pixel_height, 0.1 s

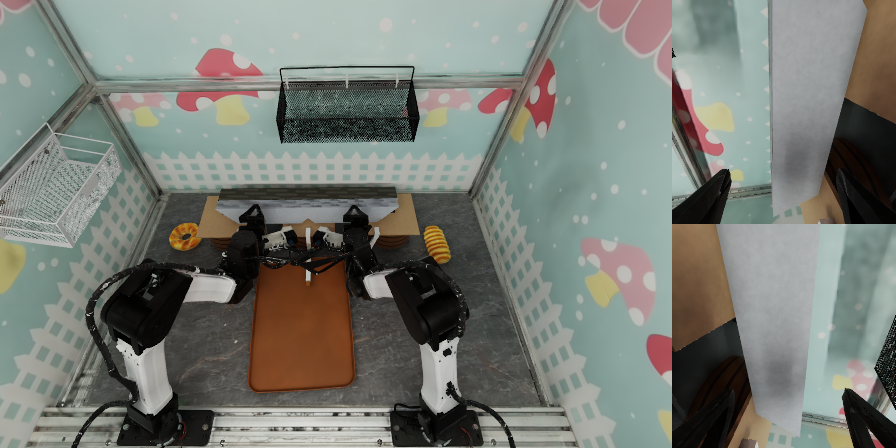R 55 758 625, -1 17 99, 0 -99 17, 86. L -220 750 619, -2 14 99, 2 99 -14, 86. Camera 894, 0 78 63, 100 0 0

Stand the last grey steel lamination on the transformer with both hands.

R353215150500500498501 L260215151497500503501
